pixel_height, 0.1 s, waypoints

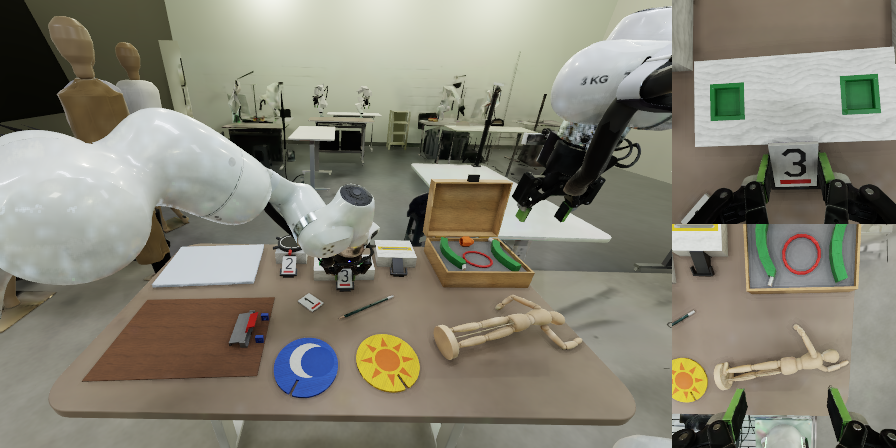R 435 250 512, 0 98 18, 100 0 1, 76. L 33 520 650, -2 92 39, 100 1 4, 43. Camera 555, 1 46 89, 100 -1 0

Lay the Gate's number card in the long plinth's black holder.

R540219305500500500501 L345277033501501500461
